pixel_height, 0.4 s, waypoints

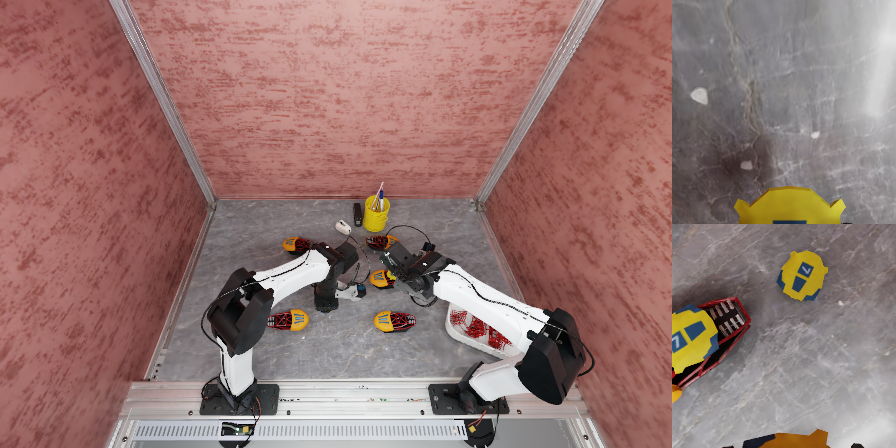R 239 747 383, 26 88 41, 89 -5 -46, 46. L -25 824 354, -4 100 -4, 8 -4 -100, 40. Camera 888, 1 77 63, 100 -1 0

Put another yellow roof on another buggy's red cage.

R402263154505496502497 L312304093504505496498
